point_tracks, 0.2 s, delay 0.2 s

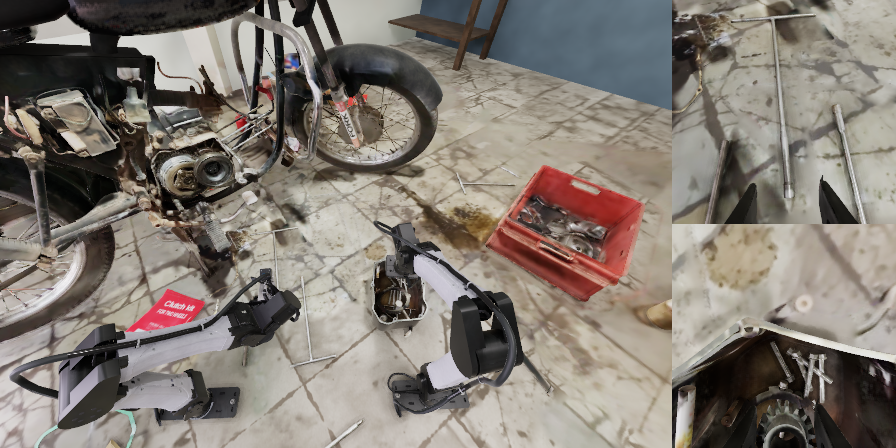R 204 157 885, 3 32 95, 100 4 -5, 36. L -190 219 806, -10 -16 98, 99 -8 8, 39. Camera 872, 0 -65 -76
0: (405.2, 264.7, 0.772)
1: (388.9, 270.7, 0.887)
2: (405.8, 271.6, 0.884)
10: (266.8, 316.5, 0.688)
11: (282.9, 295.4, 0.808)
12: (263.3, 297.5, 0.803)

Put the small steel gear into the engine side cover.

0: (400.5, 272.5, 0.814)
1: (390.9, 278.5, 0.927)
2: (396.7, 278.9, 0.926)
10: (266.8, 316.5, 0.688)
11: (283.1, 295.4, 0.808)
12: (263.1, 297.5, 0.803)
